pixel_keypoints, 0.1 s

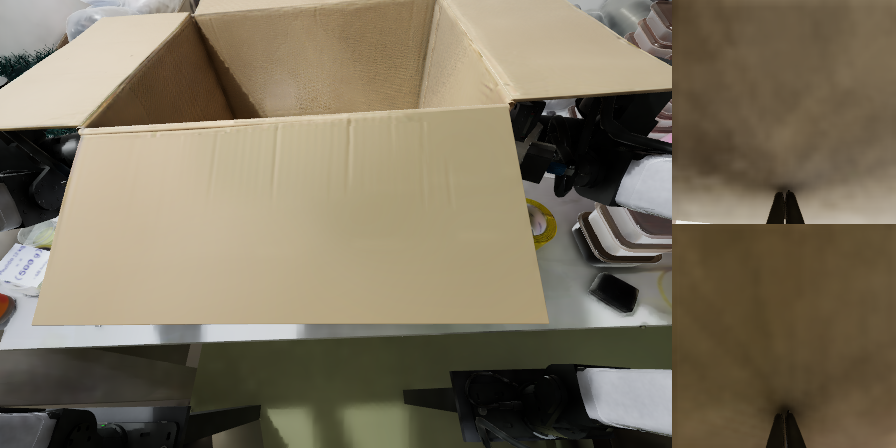R 164 -133 395, -98 -15 13, 4 -79 -61, 0. L -230 -131 412, 94 -27 20, 11 81 58, 0. Camera 542, -1 -52 -86

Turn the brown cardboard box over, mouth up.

R683394552595398536599379535 L275410519364403495360384492
